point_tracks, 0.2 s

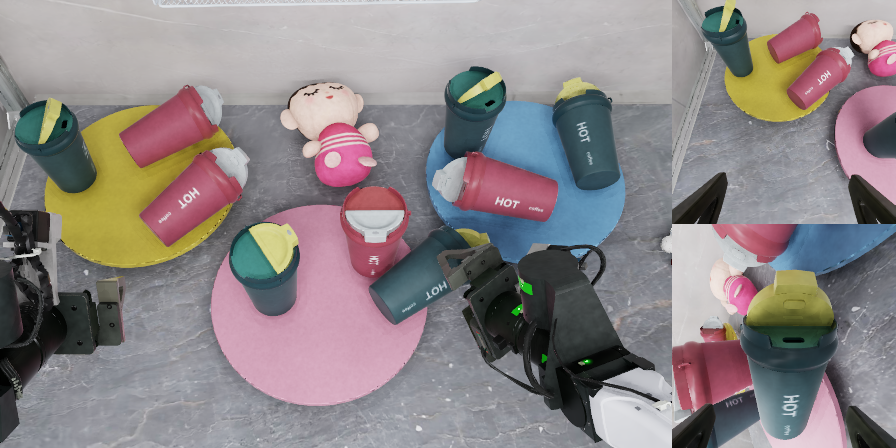R 155 77 818, -43 -29 85, 42 77 47, 92. L -285 69 713, 3 -34 94, 100 0 -3, 93. Camera 866, -2 -51 -86
0: (524.0, 325.9, 0.715)
1: (443.7, 252.0, 0.791)
2: (473.7, 317.0, 0.845)
10: (22.7, 342.4, 0.600)
11: (126.9, 287.0, 0.711)
12: (24.9, 286.6, 0.715)

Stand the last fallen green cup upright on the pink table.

0: (522.9, 325.3, 0.718)
1: (443.5, 251.3, 0.794)
2: (473.6, 317.1, 0.847)
10: (22.7, 342.4, 0.600)
11: (127.0, 287.2, 0.711)
12: (25.0, 286.8, 0.715)
